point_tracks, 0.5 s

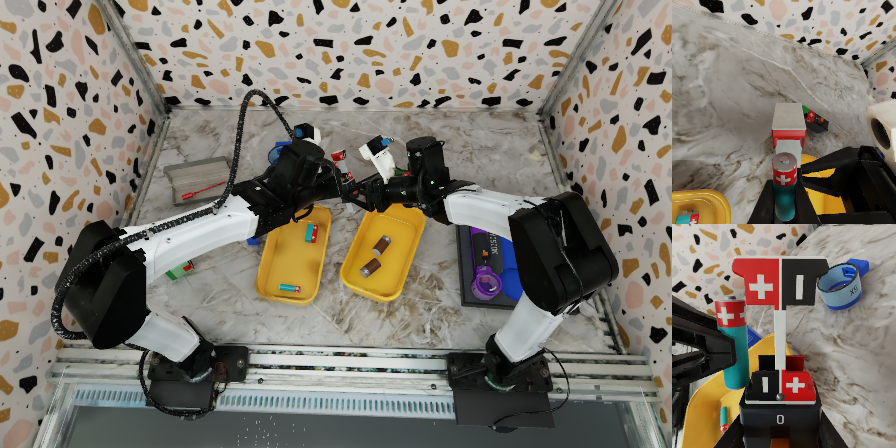R 36 -71 842, -87 -1 49, 46 -38 80, 44. L -3 -105 806, 45 -35 82, 85 -10 -51, 14. Camera 842, -2 -50 -87
0: (404.6, 189.8, 0.783)
1: (346.0, 196.3, 0.817)
2: (358.4, 187.4, 0.868)
10: (305.0, 189.7, 0.707)
11: (341.3, 172.7, 0.797)
12: (327.7, 175.3, 0.815)

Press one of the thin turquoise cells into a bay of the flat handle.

0: (404.8, 189.9, 0.781)
1: (347.4, 195.5, 0.820)
2: (357.0, 188.4, 0.860)
10: (306.1, 187.6, 0.705)
11: (339.9, 169.8, 0.797)
12: (331.9, 171.4, 0.807)
